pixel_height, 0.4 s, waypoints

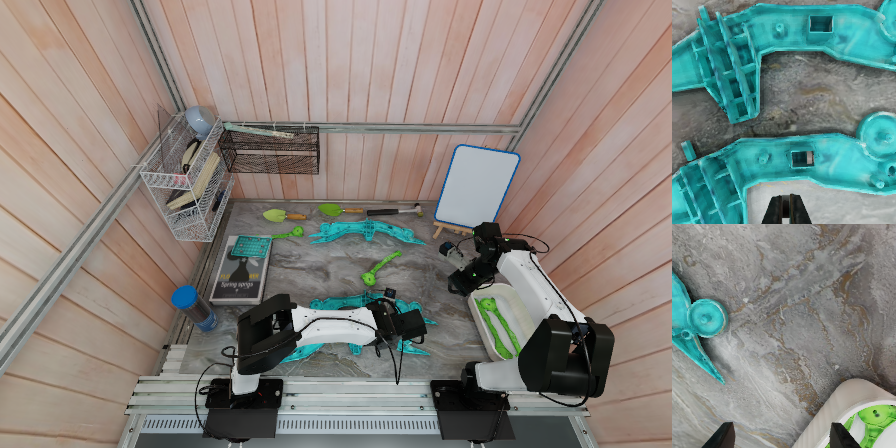R 376 742 394, -11 98 16, 82 0 57, 50. L 135 803 284, 12 91 40, 95 1 -32, 4. Camera 886, 1 76 65, 100 -1 0

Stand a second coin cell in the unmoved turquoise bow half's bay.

R457285143 L381330062505496499496
